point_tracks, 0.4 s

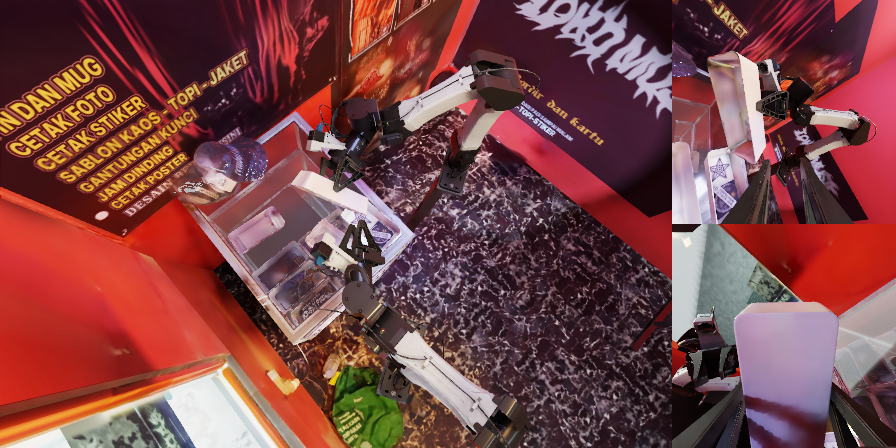R -16 -94 865, -52 84 -11, -48 -18 86, 78. L 47 7 768, 0 -93 37, 61 -29 -74, 31. Camera 1022, 0 -29 -96
0: (354.6, 146.1, 0.878)
1: (339.1, 187.8, 0.823)
2: (320.7, 184.2, 0.907)
10: (358.6, 281.4, 0.724)
11: (365.2, 223.9, 0.750)
12: (350.0, 230.5, 0.787)

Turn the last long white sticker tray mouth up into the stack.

0: (363.8, 148.3, 0.869)
1: (348.1, 184.6, 0.799)
2: (331.7, 188.4, 0.874)
10: (358.0, 277.2, 0.732)
11: (367.0, 220.3, 0.753)
12: (353.2, 226.7, 0.795)
